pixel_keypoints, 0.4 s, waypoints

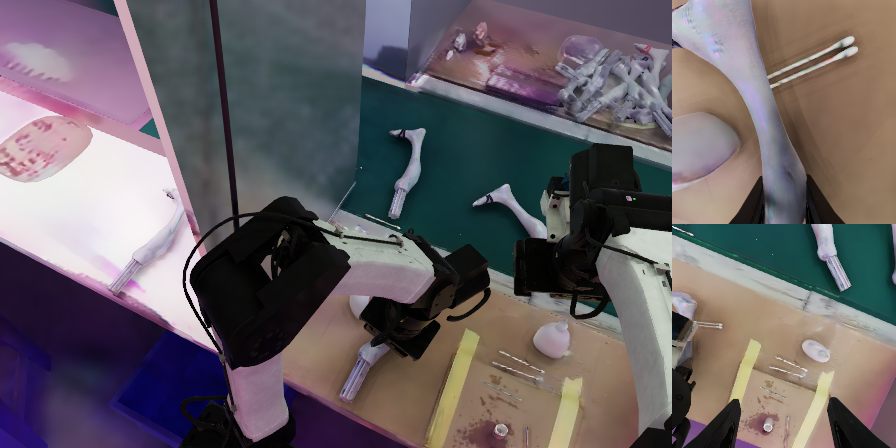R 274 77 733, 3 32 95, 100 8 -6, 65. L 79 173 873, -15 41 90, 79 59 -14, 28. Camera 809, 0 -64 -77

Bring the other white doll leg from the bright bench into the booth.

R742552500673584500743592500 L567607420571670424531627433
